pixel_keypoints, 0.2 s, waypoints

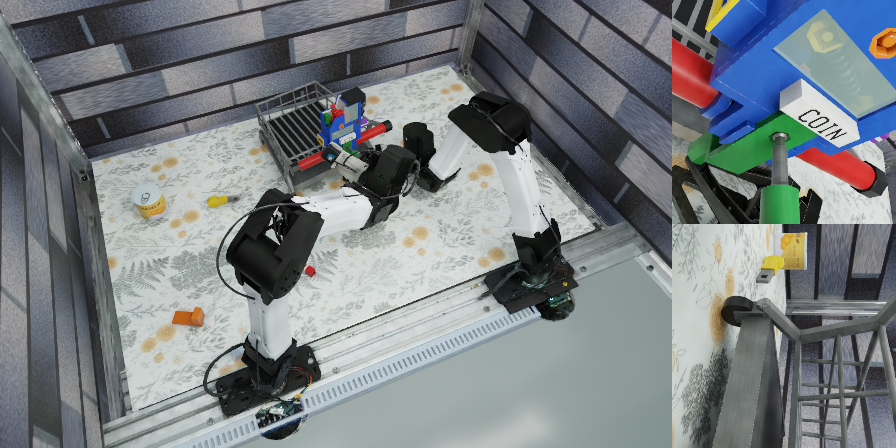R 27 -127 1195, -99 15 3, -11 -60 -79, 38. L 54 -138 1065, -19 -52 83, 57 -75 -34, 14. Camera 955, 0 -59 -81

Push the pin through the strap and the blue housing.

R559412500512436502510409497 L538440504527396505519410502
